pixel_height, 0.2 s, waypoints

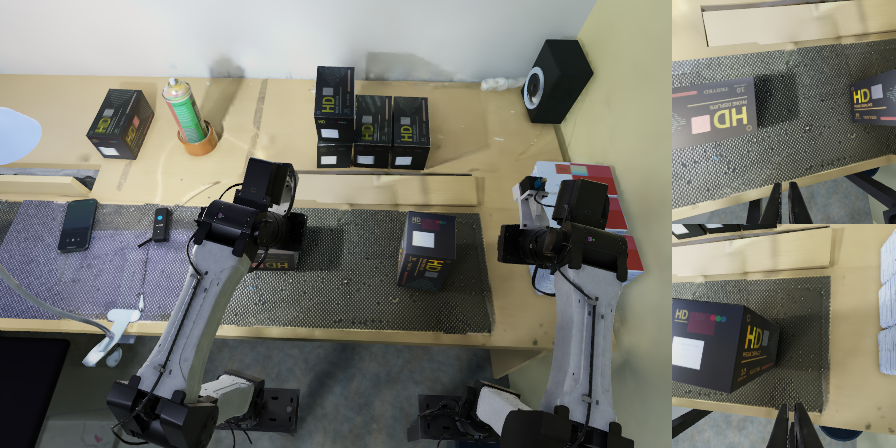R 308 694 353, -14 85 50, 99 16 -1, 6. L -89 687 373, 23 87 43, 97 -15 -21, 7. Camera 950, -1 87 49, 100 1 0

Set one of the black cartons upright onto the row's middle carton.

R493238245513493510494 L329228249506502486493
